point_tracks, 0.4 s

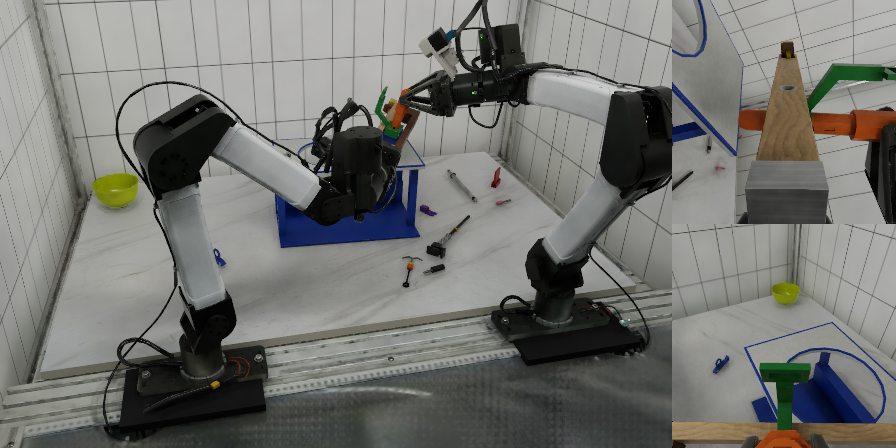R 134 -238 1141, -93 6 36, 28 -49 82, 23. L 88 -129 1104, 27 -46 85, 27 -81 -52, 24. Camera 685, 0 -87 -49
0: (471.9, 88.6, 1.098)
1: (405.2, 101.3, 1.123)
2: (409.4, 94.0, 1.158)
10: (369.3, 179.0, 1.002)
11: (388.0, 142.4, 1.092)
12: (380.5, 163.4, 1.115)

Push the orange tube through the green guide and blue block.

0: (467.1, 101.3, 1.115)
1: (403.0, 113.3, 1.151)
2: (405.0, 110.1, 1.167)
10: (370.2, 178.5, 1.001)
11: (387.7, 146.9, 1.096)
12: (384.5, 156.5, 1.107)
